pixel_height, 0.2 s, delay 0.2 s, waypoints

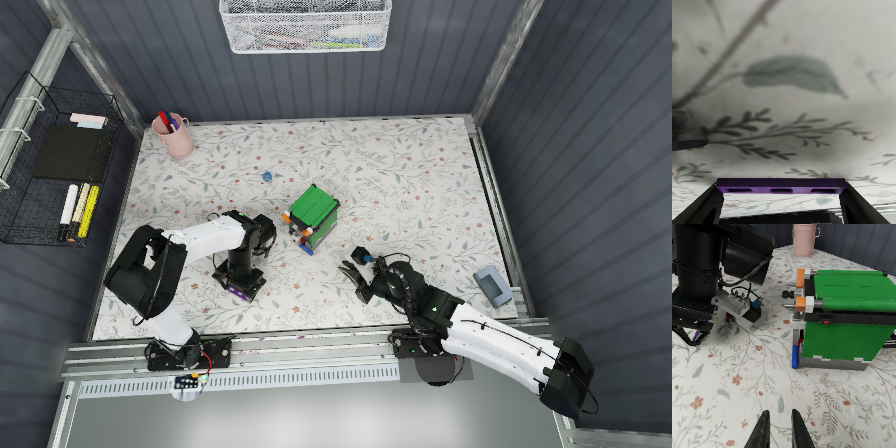R 26 832 313, -77 35 53, 57 0 82, 15. L -255 949 285, -19 92 -33, 88 1 -48, 76. Camera 965, 0 89 46, 100 0 0

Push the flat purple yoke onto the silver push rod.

R345267135500501500501 L238290030499499501490
